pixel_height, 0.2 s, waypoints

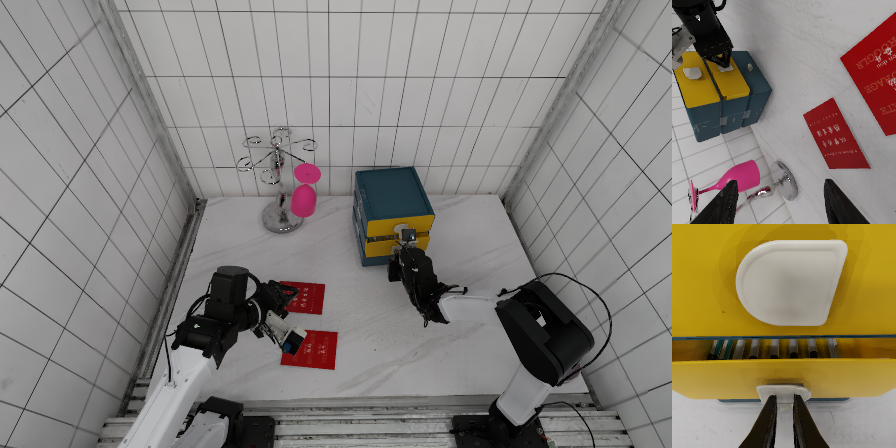R 185 787 555, -10 41 91, 99 0 11, 15. L -105 710 361, 57 62 53, -45 78 -43, 59. Camera 906, 0 77 64, 100 -1 0

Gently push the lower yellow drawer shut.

R398250116500497500499 L288303195500500500501
